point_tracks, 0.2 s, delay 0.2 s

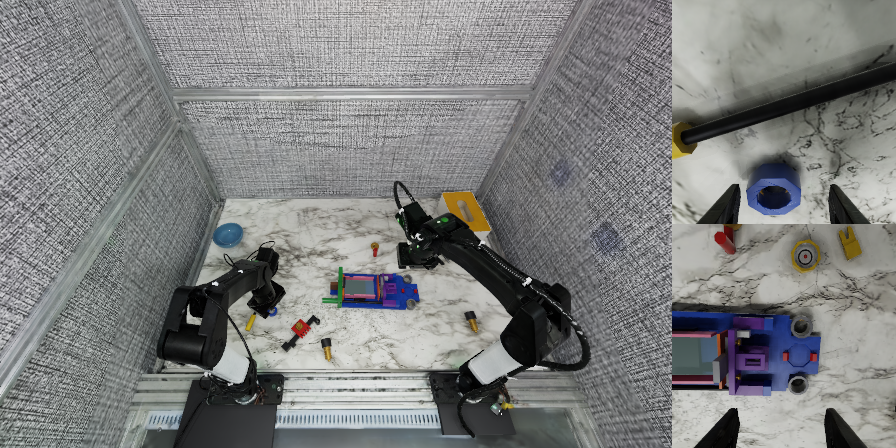R 222 116 831, 1 41 91, 100 0 -1, 53. L -211 272 911, 1 62 79, 53 -67 52, 53. Camera 897, -1 -64 -77
0: (421.4, 249.6, 0.722)
1: (398.2, 262.9, 0.831)
2: (422.6, 262.8, 0.831)
10: (263.4, 291.5, 0.816)
11: (278.5, 298.2, 0.930)
12: (264.1, 316.5, 0.892)

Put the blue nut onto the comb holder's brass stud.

0: (421.4, 249.7, 0.721)
1: (398.2, 262.9, 0.831)
2: (422.7, 262.8, 0.831)
10: (264.0, 294.2, 0.822)
11: (278.9, 301.6, 0.934)
12: (264.4, 320.1, 0.894)
